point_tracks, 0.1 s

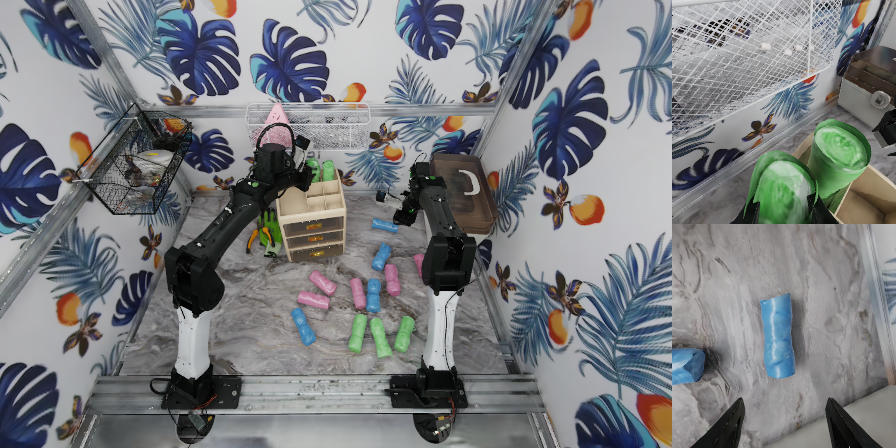R 224 -31 1008, -20 30 93, 34 -87 35, 61. L -71 -171 872, 57 -36 74, 79 48 -37, 25. Camera 886, 0 -62 -78
0: (414.0, 202.9, 0.896)
1: (395.5, 225.1, 0.993)
2: (401.5, 205.7, 1.022)
10: (286.0, 178.1, 0.783)
11: (318.6, 172.0, 0.864)
12: (307.5, 166.0, 0.881)

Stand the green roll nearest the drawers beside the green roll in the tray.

0: (411.6, 203.8, 0.905)
1: (395.6, 228.2, 0.998)
2: (400.3, 208.6, 1.031)
10: (285.4, 179.3, 0.777)
11: (315.1, 172.3, 0.864)
12: (310.1, 169.7, 0.871)
